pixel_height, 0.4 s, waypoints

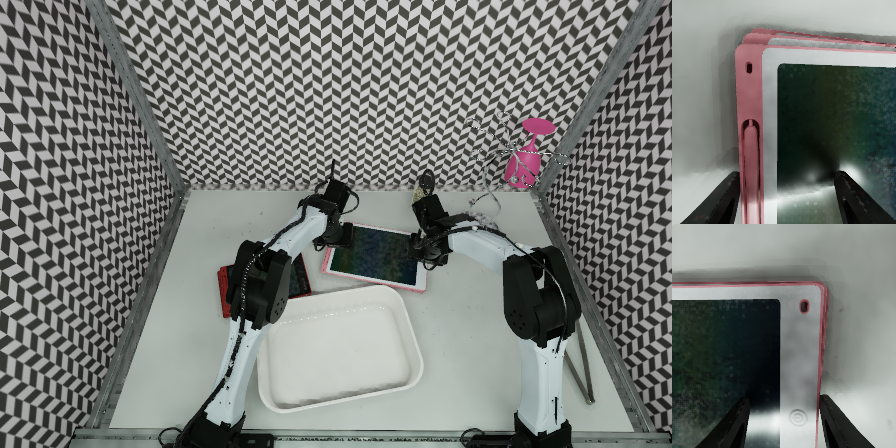R 231 853 584, -3 93 37, 98 11 -19, 50. L 7 855 631, 18 93 31, 97 -12 -20, 63. Camera 882, 0 77 63, 100 0 0

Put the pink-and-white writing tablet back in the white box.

R413248065501494520501 L345238070491504480499
